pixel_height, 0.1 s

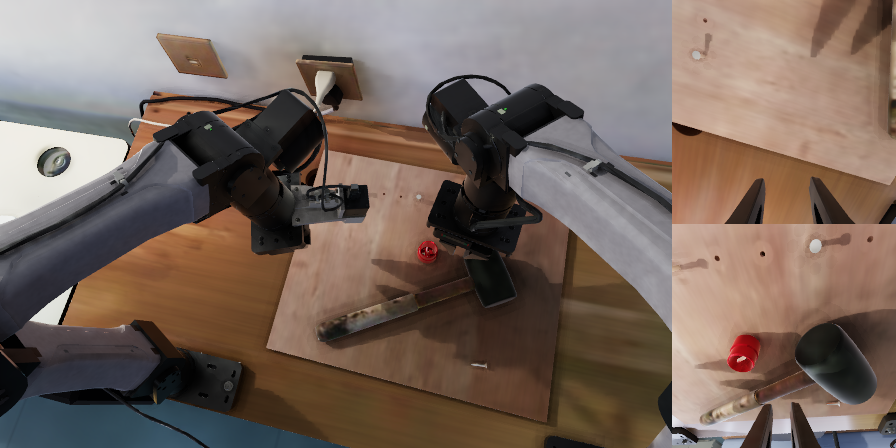R 101 618 172, -9 98 -17, 91 1 -40, 15. L -117 615 201, 16 99 -1, 8 -2 -100, 34. Camera 709, -10 94 32, 99 11 0

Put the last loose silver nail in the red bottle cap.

R496248104512498494499 L320242104502500496501
